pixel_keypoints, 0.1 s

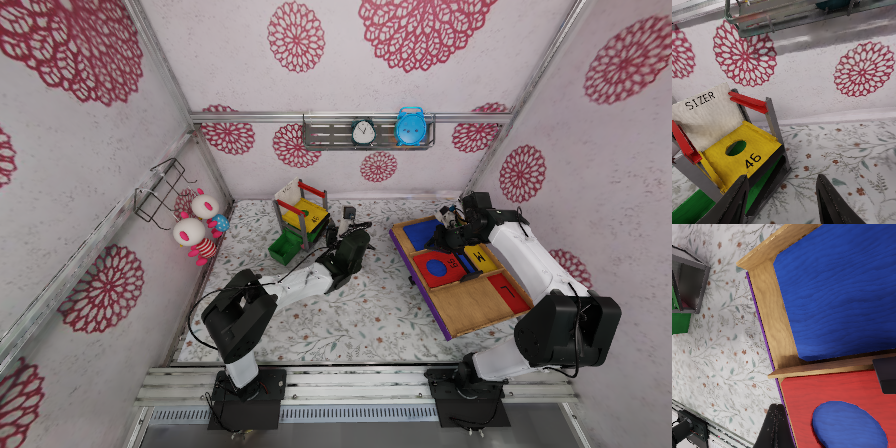R 298 73 735, -46 31 83, 87 33 36, 0. L 9 -7 746, -17 -65 74, 97 3 24, 54. Camera 800, 0 -64 -77

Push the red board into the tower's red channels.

R638515480602533486607535484 L514530524515495529492497527
